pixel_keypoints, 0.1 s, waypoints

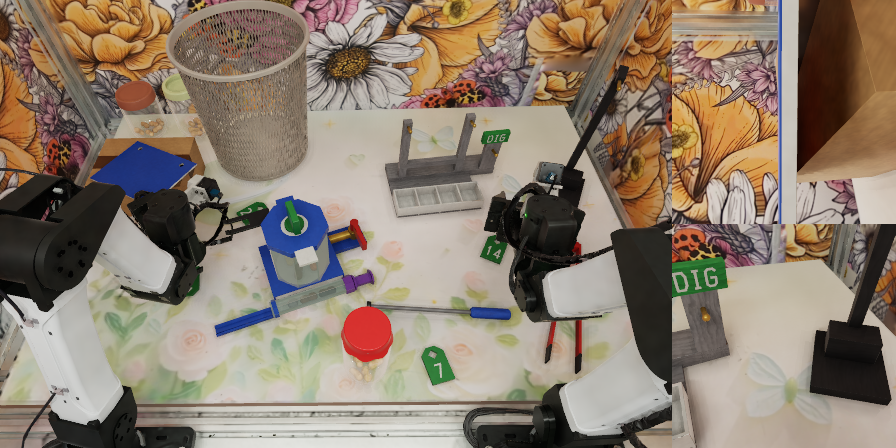R 339 -36 778, 31 -55 78, 95 19 -24, 95. L -353 -49 817, -64 -52 57, 11 67 74, 4. Camera 721, -3 -60 -80

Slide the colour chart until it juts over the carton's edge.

R696529500 L335513497314461497310451502
